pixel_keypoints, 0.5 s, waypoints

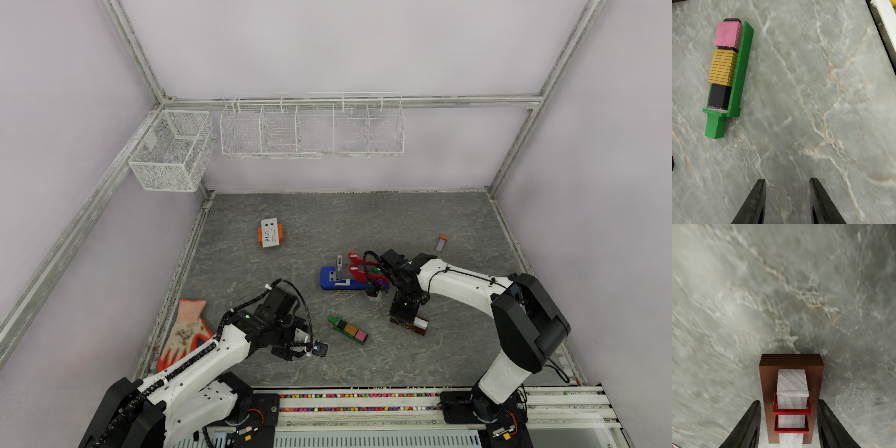R 192 262 875, 4 64 77, 42 -71 57, 41. L -77 315 812, 50 44 74, -31 89 -33, 31. Camera 881, -1 -63 -78

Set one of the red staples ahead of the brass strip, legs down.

R572604496561647496568615501 L443663501468691498475659502
